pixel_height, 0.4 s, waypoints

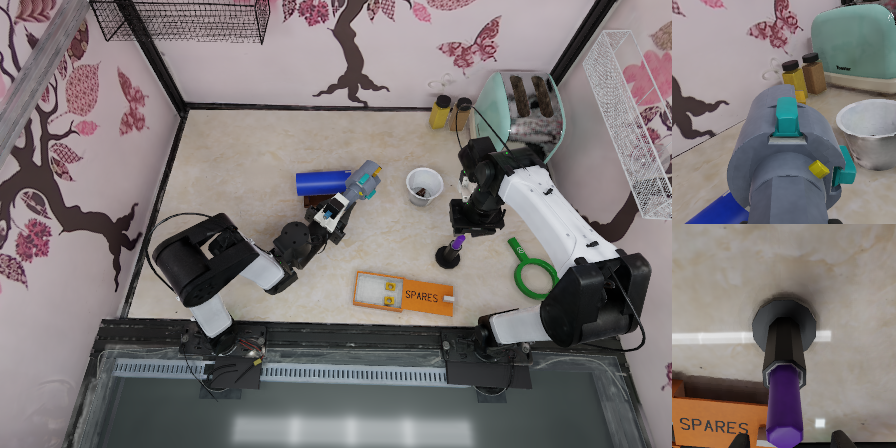R 278 726 352, 0 100 -1, 100 0 -4, 36. L 9 722 432, 61 2 79, 76 25 -60, 34. Camera 875, -2 89 46, 100 2 0

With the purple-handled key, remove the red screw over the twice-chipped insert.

R459241106500496500501 L345202152500500500466
